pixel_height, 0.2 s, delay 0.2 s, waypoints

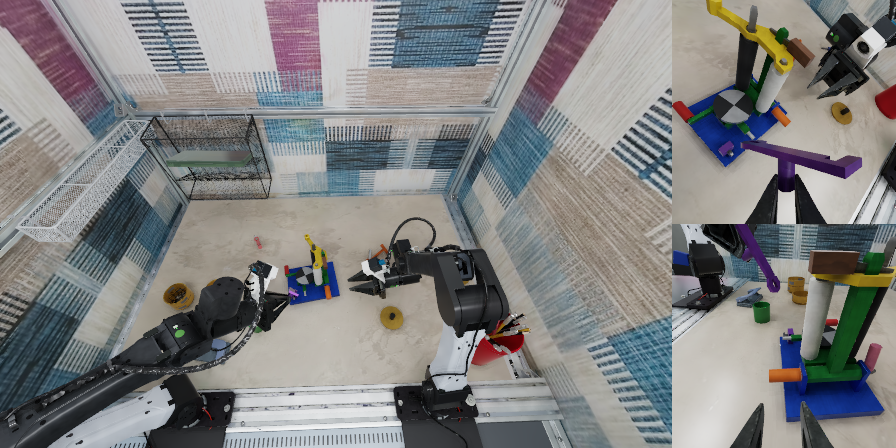R 43 703 332, -98 16 -11, -11 -1 99, 25. L -135 625 254, 65 56 51, 75 -37 -55, 11. Camera 794, -1 78 62, 100 1 0

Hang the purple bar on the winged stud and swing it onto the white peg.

R353284092497501501501 L286300157477463483489
